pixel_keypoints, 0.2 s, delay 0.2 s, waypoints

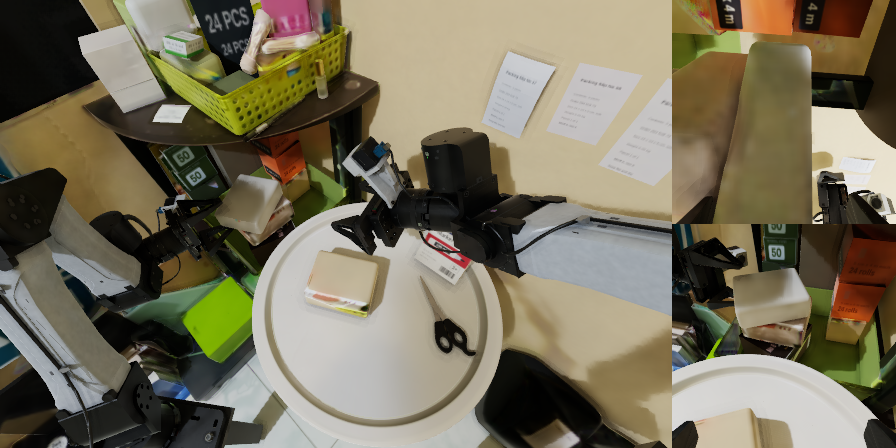R 28 -30 498, -75 -8 66, 50 -72 48, 94. L -235 -17 624, 82 -48 32, -7 -63 -77, 74. Camera 567, -7 -58 -81

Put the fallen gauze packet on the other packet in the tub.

R583479500499512498532439502 L324536492373467490390514498
